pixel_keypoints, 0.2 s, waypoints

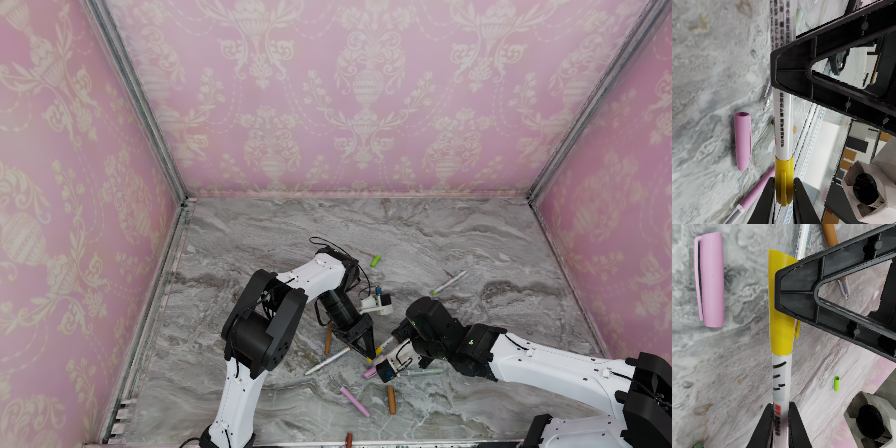R 142 256 848, -41 15 90, -53 -84 -10, 9. L 74 288 822, 53 84 8, 38 -16 -91, 11. Camera 891, 2 -63 -78

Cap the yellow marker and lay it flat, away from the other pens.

R593678500562676497557664498 L506626500538690507533689499
